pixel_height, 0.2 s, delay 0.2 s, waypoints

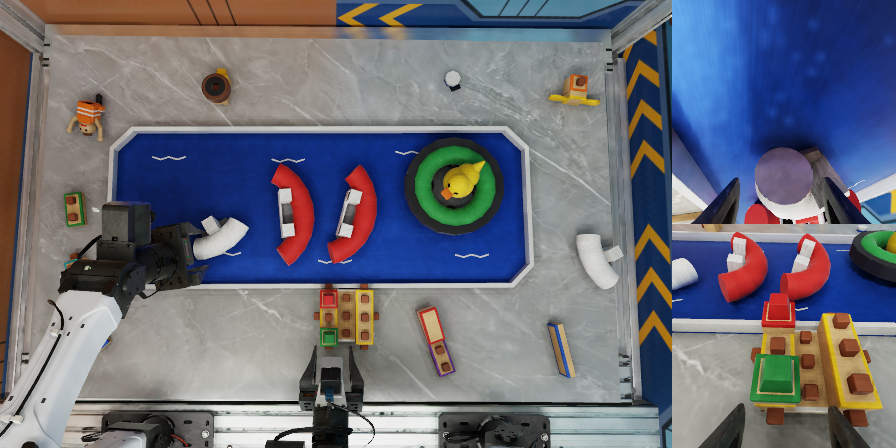R 1 801 -150, 3 50 86, 100 -3 -2, 57. L -244 820 30, 33 92 20, -18 -14 97, 61. Camera 860, 1 100 10, 100 -1 0

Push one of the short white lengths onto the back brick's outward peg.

R329343047499498503501 L201250031501499501501
